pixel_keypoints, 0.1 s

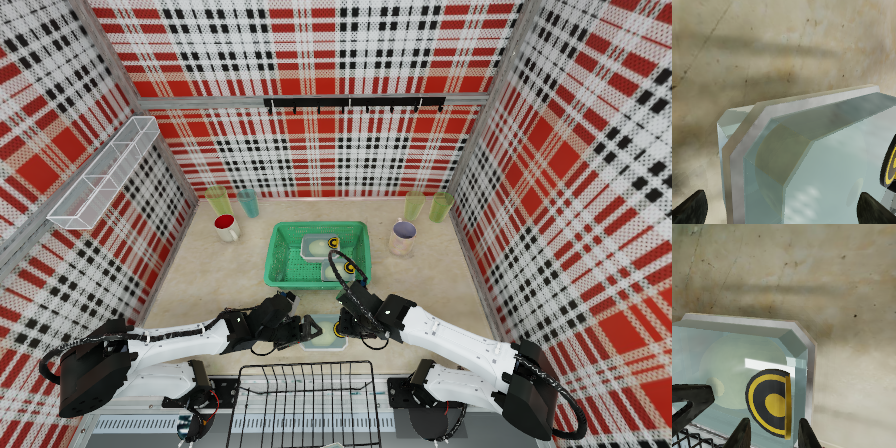R 28 288 756, -37 42 83, 92 26 29, 28. L -81 328 791, 66 37 65, 74 -45 -50, 89. Camera 866, -1 -65 -76

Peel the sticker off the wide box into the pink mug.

R528647517503652517515655513 L435666510479666519454679506
